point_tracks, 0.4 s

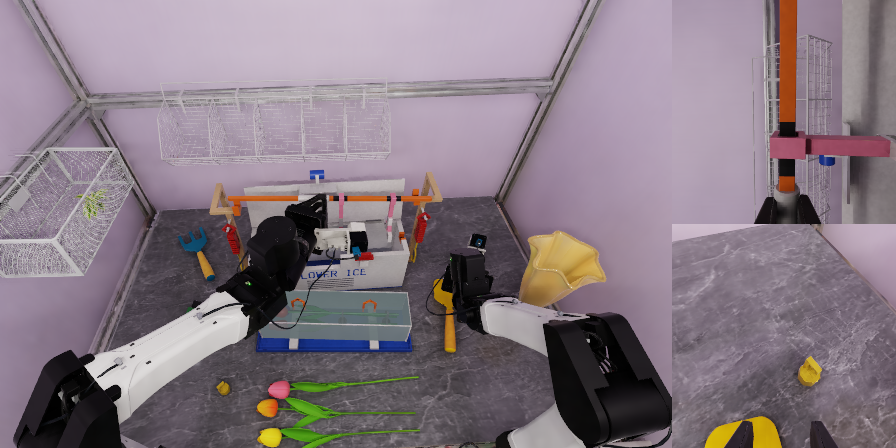R 327 120 861, 34 -18 92, 93 23 -30, 35. L -29 -43 669, 33 -70 64, -1 67 74, 14. Camera 809, -1 -67 -74
0: (467.0, 288.9, 0.751)
1: (455.2, 268.8, 0.870)
2: (478.1, 274.9, 0.853)
10: (296.4, 247.8, 0.592)
11: (321.3, 208.1, 0.681)
12: (320.9, 195.7, 0.656)

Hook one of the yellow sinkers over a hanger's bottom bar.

0: (473.0, 291.0, 0.771)
1: (462.2, 274.2, 0.891)
2: (484.1, 282.7, 0.874)
10: (294.5, 245.7, 0.590)
11: (318.4, 202.6, 0.673)
12: (318.0, 195.2, 0.658)
